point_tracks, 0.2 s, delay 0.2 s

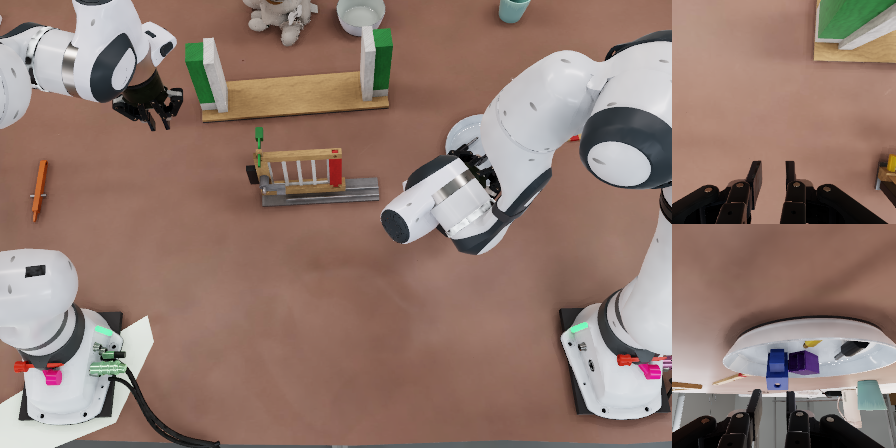R 329 -131 1335, 63 -37 68, -70 -65 29, 24. L -355 -203 1252, 1 42 91, 99 -12 4, 24. Camera 1232, -1 -41 -91
0: (462.3, 181.0, 1.253)
1: (497.9, 169.1, 1.328)
2: (482.0, 156.4, 1.341)
10: (141.5, 85.9, 1.143)
11: (170.1, 121.6, 1.253)
12: (148.2, 124.1, 1.251)

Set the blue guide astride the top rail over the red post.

0: (467.4, 175.7, 1.273)
1: (505.1, 167.2, 1.346)
2: (484.1, 150.2, 1.364)
10: (141.6, 85.9, 1.143)
11: (170.4, 121.6, 1.253)
12: (148.1, 124.1, 1.251)
